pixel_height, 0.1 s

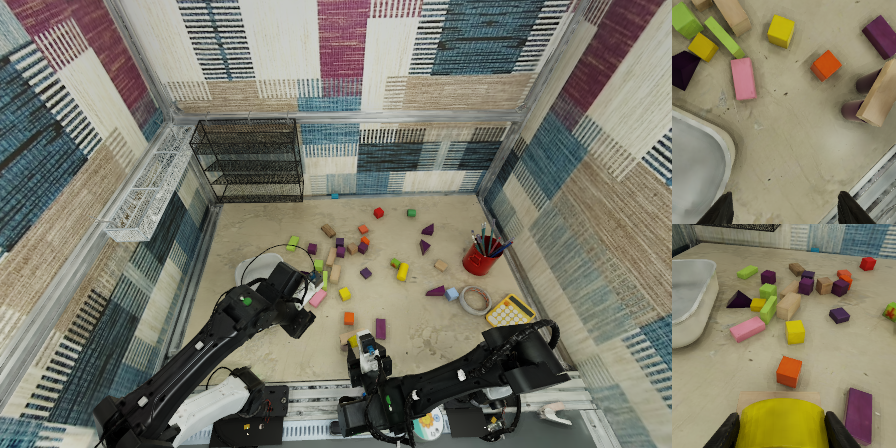R 56 769 227, -26 34 90, 96 0 28, 52. L -94 716 285, 29 91 31, 72 0 -69, 61. Camera 889, -1 78 63, 100 1 0

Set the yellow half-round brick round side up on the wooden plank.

R357339112499500500459 L302313174500500500501
